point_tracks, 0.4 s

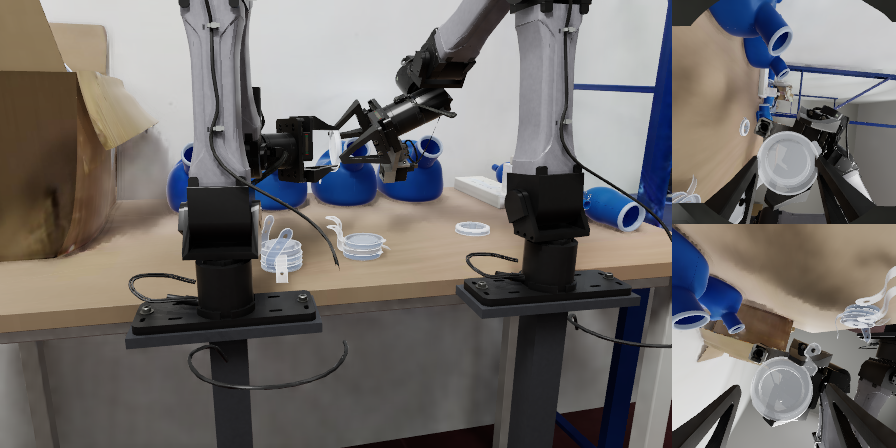R 10 -136 917, -90 43 4, 22 54 -81, 90. L -9 -131 913, 79 -13 60, -3 -98 -18, 61. Camera 276, 0 -96 -26
0: (404.8, 115.1, 0.912)
1: (335.0, 132.8, 0.962)
2: (349.4, 159.4, 0.872)
10: (270.7, 151.2, 0.840)
11: (330.0, 124.0, 0.905)
12: (331.3, 171.3, 0.920)

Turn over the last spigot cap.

0: (433.9, 121.0, 0.924)
1: (363.7, 138.6, 0.975)
2: (380.5, 165.1, 0.884)
10: (268.6, 166.6, 0.810)
11: (330.5, 141.0, 0.876)
12: (331.3, 183.3, 0.889)
